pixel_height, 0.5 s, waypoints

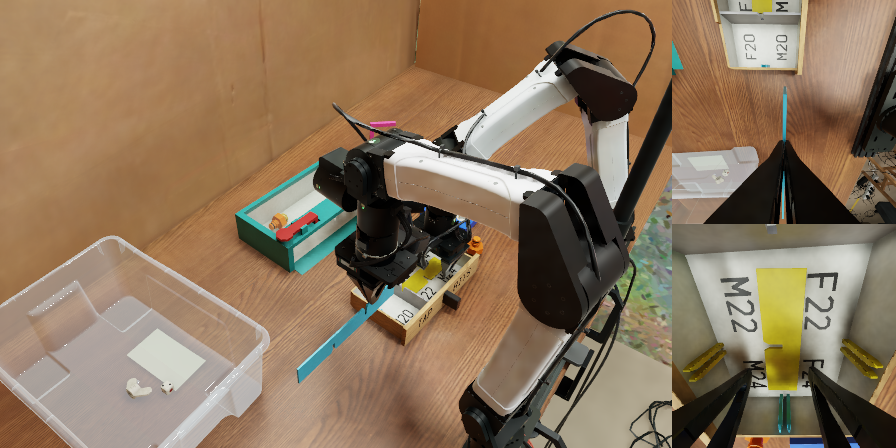R 191 758 741, 2 100 0, -72 2 69, 59. L 55 614 534, 0 100 0, 75 0 -66, 3. Camera 779, 0 66 75, 100 0 0

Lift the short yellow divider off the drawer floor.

R434268012500500500497 L373296165500500500497
